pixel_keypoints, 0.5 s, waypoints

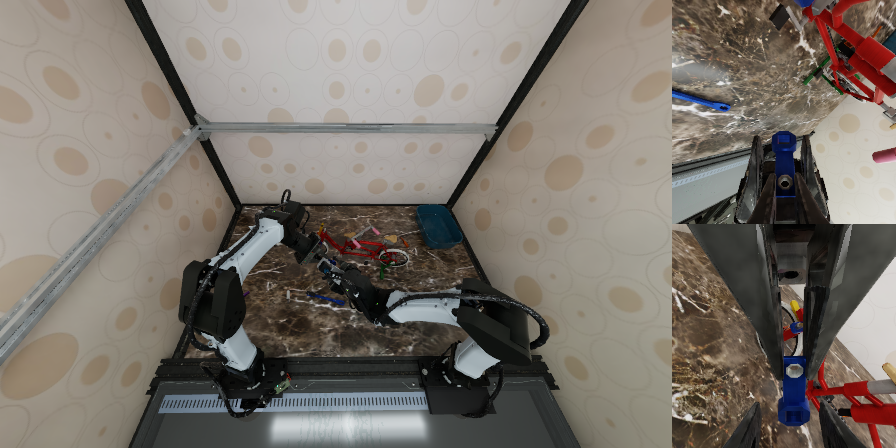R -7 146 722, -47 -41 79, 62 -78 -4, 43. L -38 119 702, 67 52 52, 63 -78 -3, 14. Camera 793, 1 -65 -76

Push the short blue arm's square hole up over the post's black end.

R520601465495579470508554470 L462527500491548500487555500
